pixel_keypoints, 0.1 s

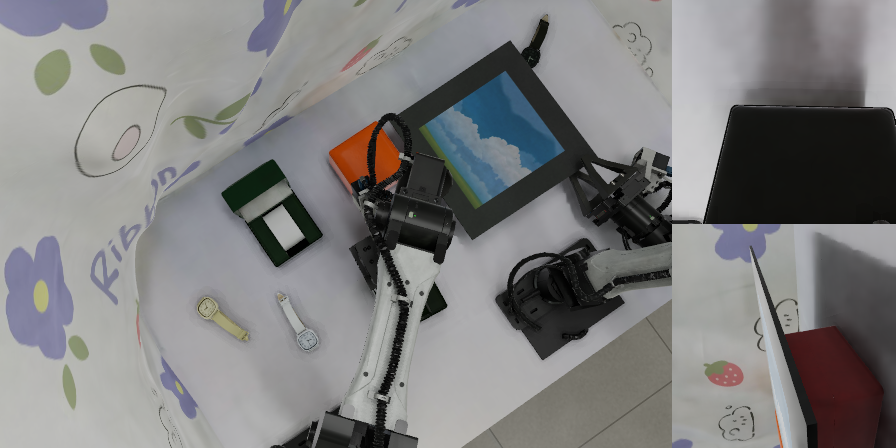R 413 -93 909, -64 -72 28, 5 32 95, 55. L 83 52 839, -3 21 98, 89 -44 12, 67. Camera 977, 0 -11 -99

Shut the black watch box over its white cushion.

R792471504736393509724416498 L588588479598561482546604488
